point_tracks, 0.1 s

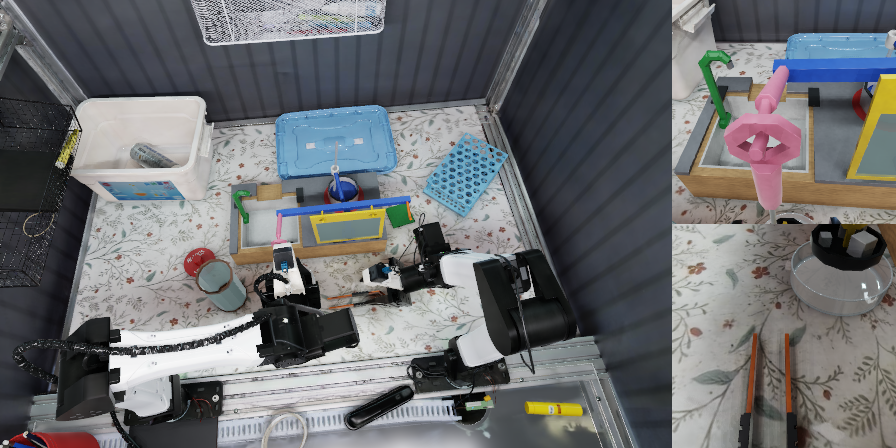R 72 155 917, -86 32 41, -12 -89 43, 50. L -93 80 764, -16 -65 74, 99 -15 9, 36. Camera 923, -2 -46 -89
0: (416.3, 277.7, 0.868)
1: (369.7, 306.3, 0.902)
2: (365.0, 276.9, 0.933)
10: (292.8, 317.7, 0.675)
11: (302.1, 263.6, 0.766)
12: (273.1, 268.1, 0.762)

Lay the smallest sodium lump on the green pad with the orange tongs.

0: (411.3, 280.7, 0.874)
1: (365.2, 309.0, 0.908)
2: (360.8, 279.8, 0.939)
10: (289.7, 329.3, 0.657)
11: (299.0, 272.5, 0.748)
12: (269.2, 276.8, 0.742)
